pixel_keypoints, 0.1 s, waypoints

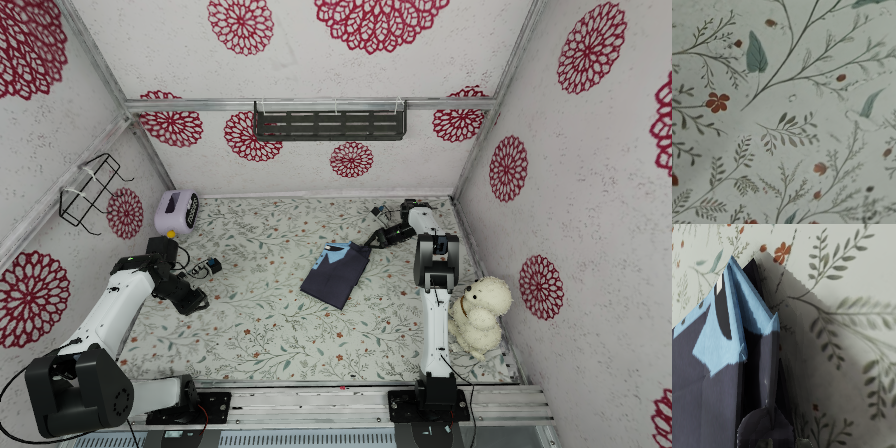R 114 75 1029, -81 38 44, 49 3 87, 12. L -377 216 811, 18 50 85, 72 52 -45, 41. Camera 875, 0 -65 -76

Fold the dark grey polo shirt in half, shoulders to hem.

R562513501529532489535531511 L338595501373626499360604503
